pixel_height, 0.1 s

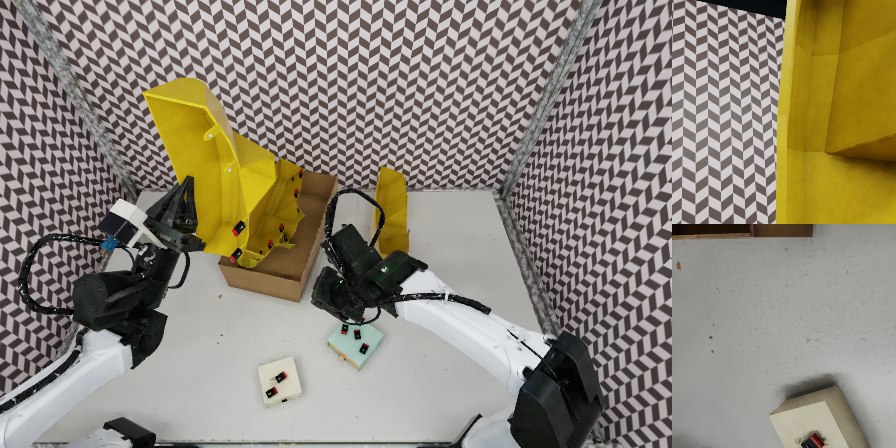R -32 683 372, -49 83 27, 81 54 -22, 24. L -223 402 415, 39 -65 66, 89 8 -45, 3. Camera 870, 0 77 64, 100 0 0

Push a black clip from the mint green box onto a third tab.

R331308155494497480499 L186184468500500500497
